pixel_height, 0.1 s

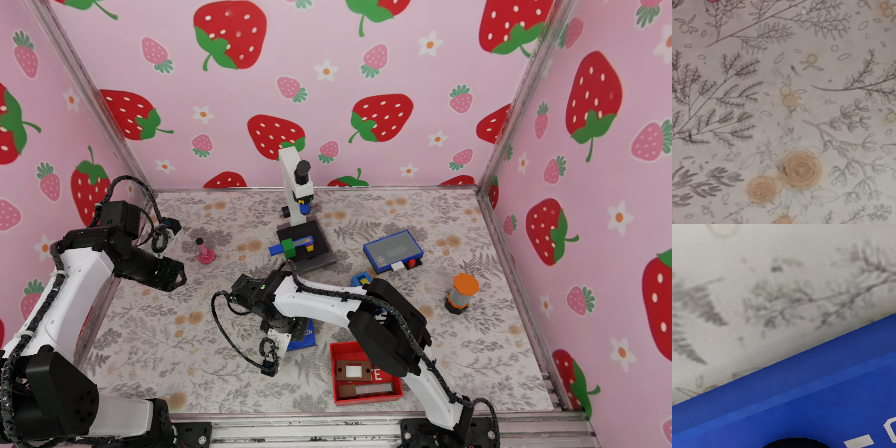R -114 842 362, 5 99 15, -96 1 28, 10. L -388 706 437, 12 94 32, 94 0 -33, 68. Camera 884, 0 77 64, 100 1 0

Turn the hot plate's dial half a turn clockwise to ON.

R291332043500511500493 L169276177500500500501
